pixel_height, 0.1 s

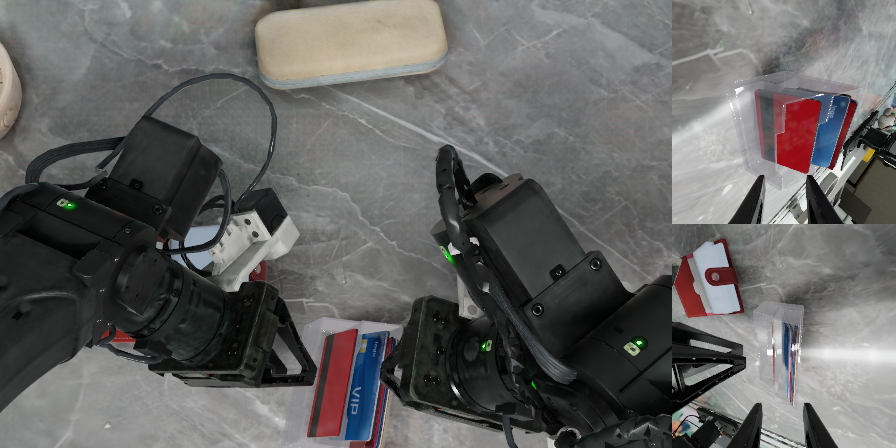R 55 634 119, -45 89 9, 87 46 -16, 31. L -37 681 131, 62 75 -21, 75 -65 -13, 31. Camera 752, 0 94 35, 100 0 0

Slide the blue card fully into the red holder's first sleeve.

R409379106496504490499 L288364081502503482501
